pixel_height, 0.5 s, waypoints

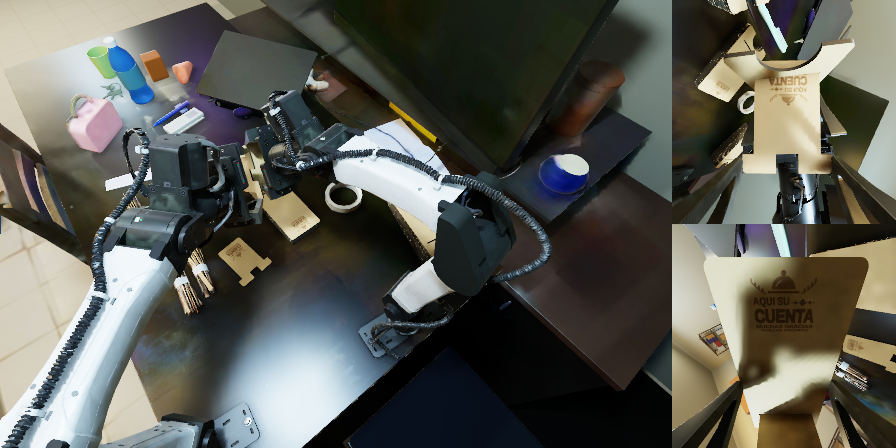R -155 543 484, -65 64 41, 30 71 -63, 89. L -149 480 399, 27 54 80, -22 -78 59, 88. Camera 767, 1 85 53, 100 -1 0

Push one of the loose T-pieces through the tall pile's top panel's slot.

R258165223500500500489 L240175273493498493489
